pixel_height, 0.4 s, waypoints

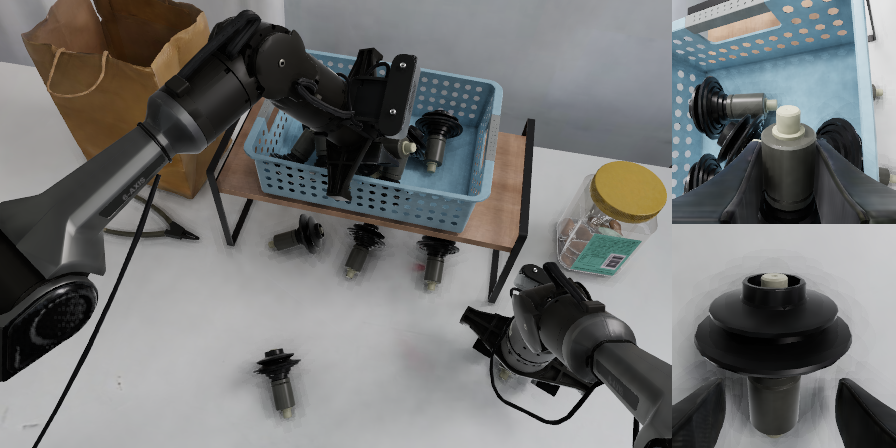R 237 703 264, 12 98 16, 82 -1 -58, 57. L 62 475 434, 58 78 24, -22 44 -87, 26. Camera 729, 0 82 57, 100 0 0

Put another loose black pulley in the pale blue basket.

R515359023502500500499 L389148247501500501474
